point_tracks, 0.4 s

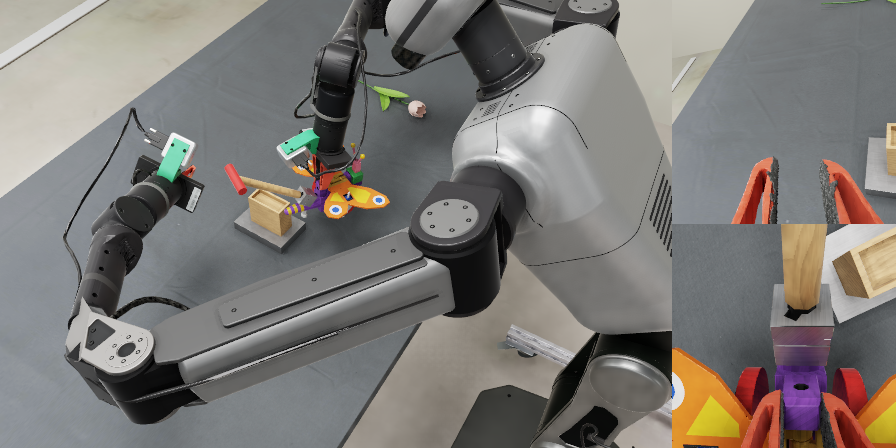R -24 -78 1179, -17 75 64, -49 -62 61, 16. L -255 -92 1092, 15 -42 89, 89 44 7, 18. Camera 983, 0 -67 -74
0: (333.9, 124.3, 1.102)
1: (327.5, 186.8, 1.168)
2: (317.9, 175.1, 1.190)
10: (154.9, 196.4, 0.985)
11: (193.5, 173.8, 1.093)
12: (172.7, 163.5, 1.091)

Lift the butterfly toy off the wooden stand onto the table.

0: (340.5, 134.2, 1.122)
1: (334.5, 193.5, 1.190)
2: (327.8, 187.7, 1.202)
10: (154.9, 196.5, 0.985)
11: (193.8, 173.9, 1.093)
12: (172.6, 163.5, 1.091)
